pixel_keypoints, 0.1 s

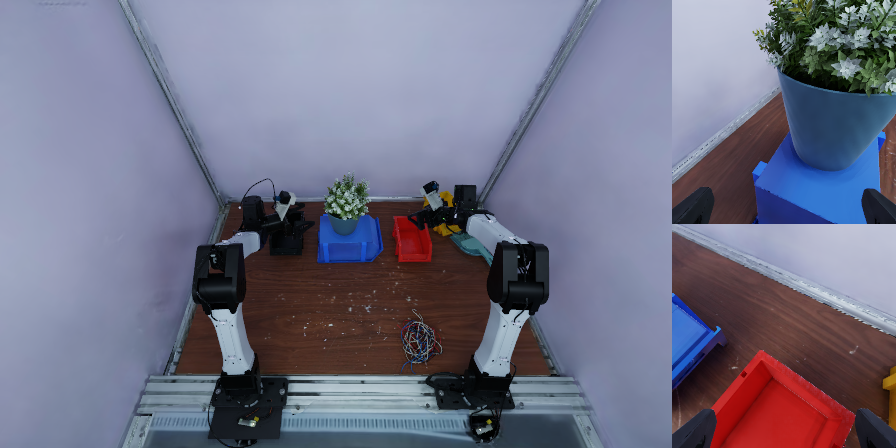R 304 -40 986, -52 -11 85, 81 -39 44, 91. L -104 -33 934, 90 -24 37, 43 68 -60, 91. Camera 881, -1 -64 -77

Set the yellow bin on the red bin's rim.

R620484505582491518606476510 L436498500477504497465470503
